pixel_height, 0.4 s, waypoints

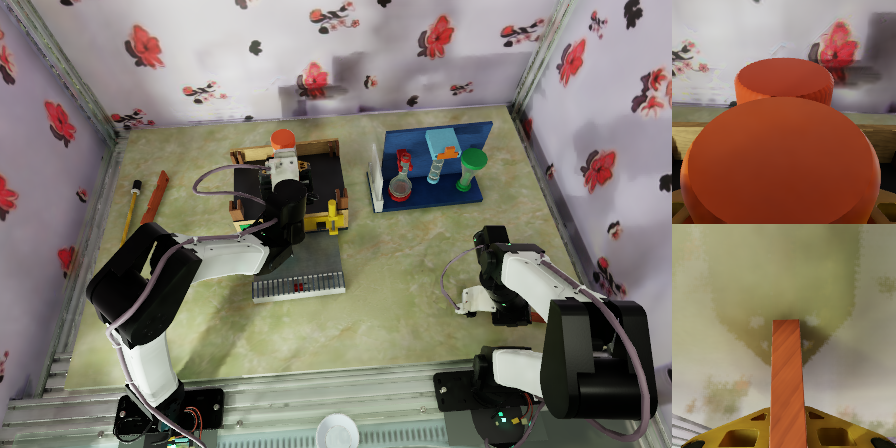R 364 819 277, 50 86 -7, 16 -1 99, 7. L -120 675 556, -12 14 98, 99 -1 12, 51. Camera 841, -2 85 52, 100 2 0

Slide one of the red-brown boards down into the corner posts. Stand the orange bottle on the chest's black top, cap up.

R518314023500501500493 L287177141498500501460
